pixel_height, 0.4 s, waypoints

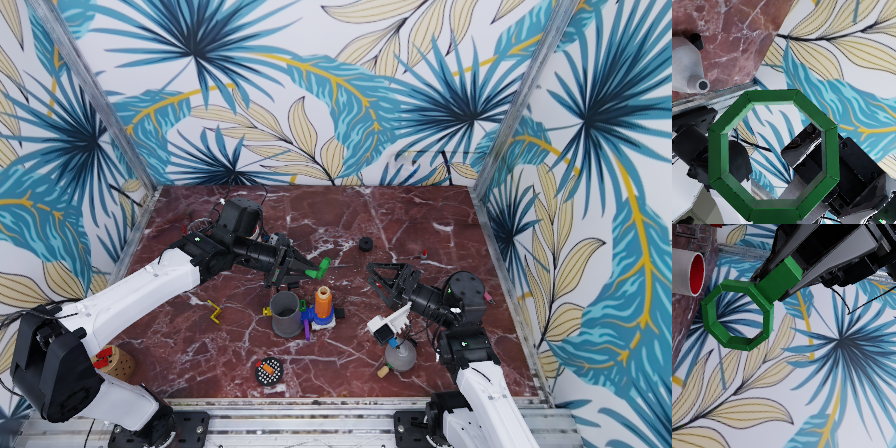R 83 612 351, -85 5 53, -13 -99 -10, 63. L -42 625 368, 91 42 -4, 38 -77 52, 15. Camera 883, 1 78 62, 100 -1 0

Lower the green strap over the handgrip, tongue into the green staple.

R370272280506499500501 L332262295500507480485
